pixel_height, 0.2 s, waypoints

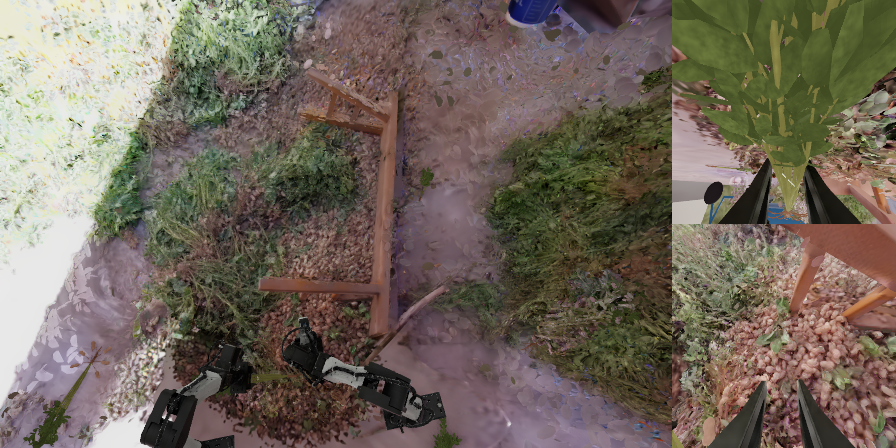R -118 1353 224, -25 71 66, 96 11 25, 32. L -307 1442 81, 42 91 0, -3 2 100, 31. Camera 1520, 0 89 45, 100 0 0

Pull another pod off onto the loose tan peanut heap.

R303346174484520488501 L254379078500500500469
